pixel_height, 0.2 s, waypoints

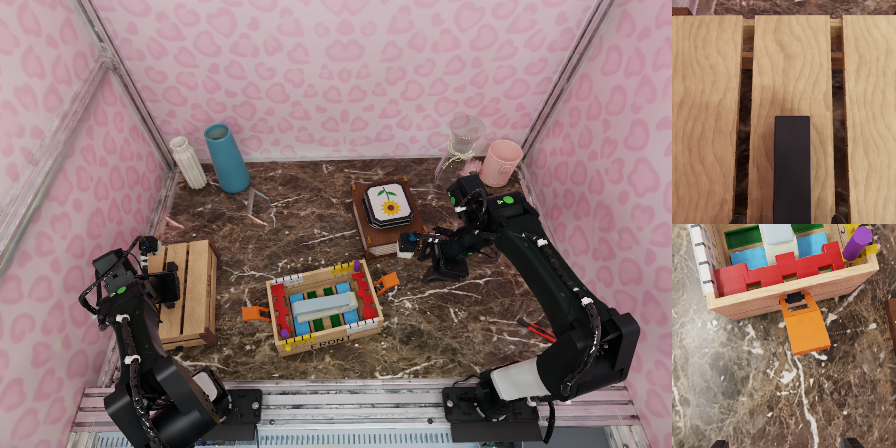R 177 733 372, -47 88 -1, -1 0 100, 50. L -415 817 385, -9 81 58, 99 1 14, 39. Camera 940, -2 83 55, 100 2 0

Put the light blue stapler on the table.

R419268205499501500507 L168283128497500499501
